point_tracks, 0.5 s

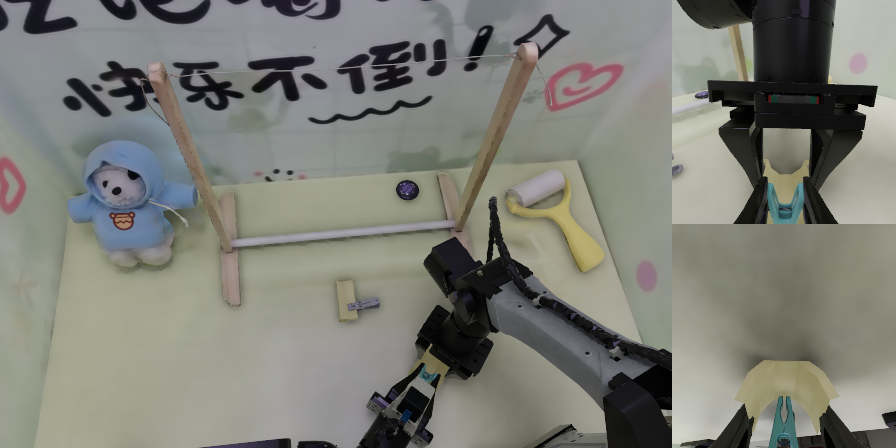R 160 223 803, -21 63 75, 80 55 -23, 48. L 140 233 766, 59 -68 43, 80 54 -26, 25. Camera 852, -1 -43 -90
0: (466.0, 327.2, 0.713)
1: (417.7, 349.7, 0.811)
2: (453.8, 375.7, 0.795)
10: (383.6, 443.8, 0.715)
11: (439.6, 385.1, 0.760)
12: (414.4, 366.8, 0.772)

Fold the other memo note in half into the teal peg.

0: (466.3, 327.1, 0.712)
1: (417.9, 349.3, 0.810)
2: (453.4, 375.1, 0.794)
10: (383.3, 443.9, 0.714)
11: (439.0, 385.1, 0.760)
12: (414.6, 367.3, 0.772)
